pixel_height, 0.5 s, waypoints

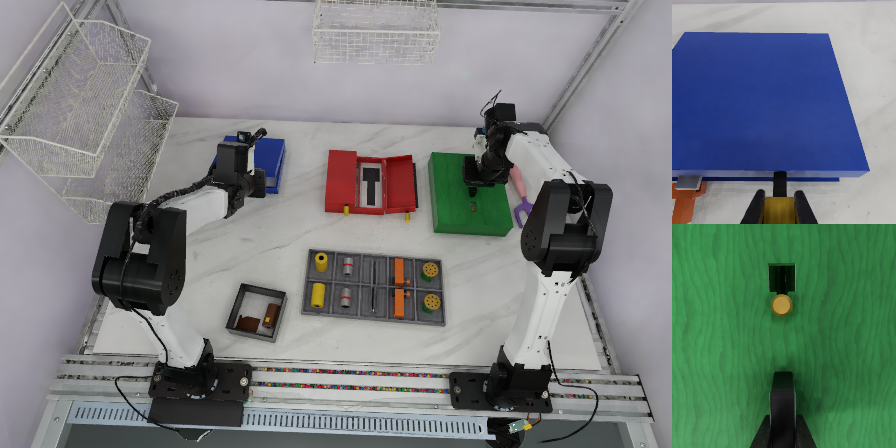R 371 782 589, 1 97 26, 100 0 -5, 12. L -193 766 586, 4 69 72, 100 0 -6, 16. Camera 853, 2 86 51, 100 -2 0

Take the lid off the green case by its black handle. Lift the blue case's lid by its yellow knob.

R474186075498501500488 L251131180529500498484
